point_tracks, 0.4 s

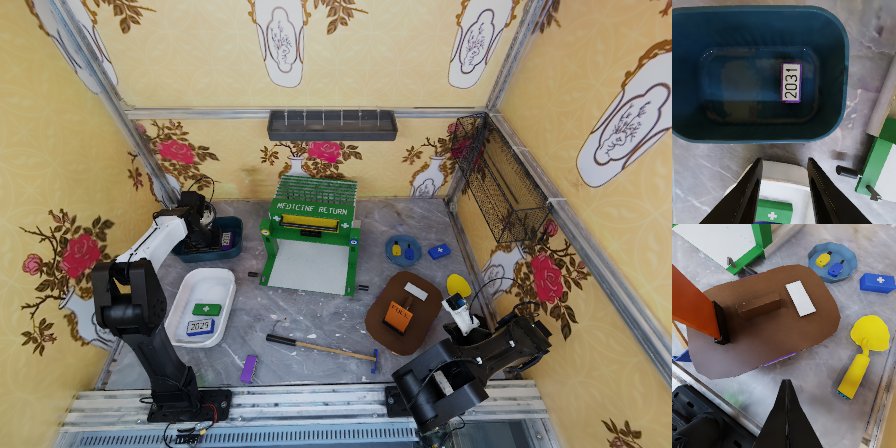R 300 280 778, -36 5 93, 84 -41 34, 0. L -405 74 954, -4 36 93, 99 -9 7, 45. Camera 895, 1 -64 -77
0: (485.6, 343.2, 0.666)
1: (445.4, 330.4, 0.775)
2: (450.7, 326.4, 0.781)
10: (197.9, 234.6, 0.842)
11: (222.8, 245.7, 0.956)
12: (202.4, 247.6, 0.951)

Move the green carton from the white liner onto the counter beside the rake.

0: (485.5, 343.3, 0.666)
1: (445.4, 330.4, 0.775)
2: (450.7, 326.4, 0.782)
10: (185.0, 268.4, 0.785)
11: (220.9, 279.7, 0.895)
12: (183.8, 280.8, 0.891)
